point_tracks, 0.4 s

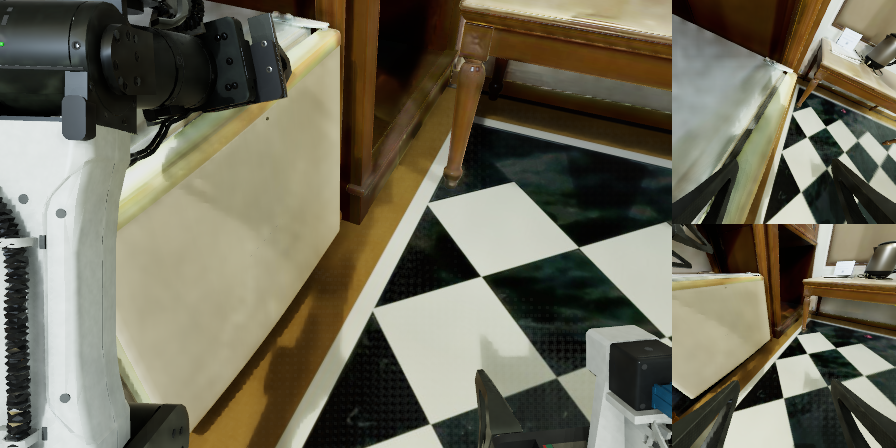R 162 121 392, -10 -56 82, 99 -7 7, 94. L -96 -144 493, 30 -23 93, 94 -11 -33, 94. Camera 744, 0 -73 -69
0: (637.6, 548.7, 0.293)
1: (474.1, 387.0, 0.387)
2: (616.2, 373.7, 0.396)
10: (162.0, 70.2, 0.382)
11: (291.0, 63.6, 0.474)
12: (188.6, 88.0, 0.512)

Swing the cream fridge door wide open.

0: (637.3, 548.8, 0.293)
1: (473.4, 387.3, 0.387)
2: (615.2, 373.5, 0.396)
10: (162.2, 71.4, 0.382)
11: (290.8, 65.0, 0.475)
12: (188.4, 89.6, 0.512)
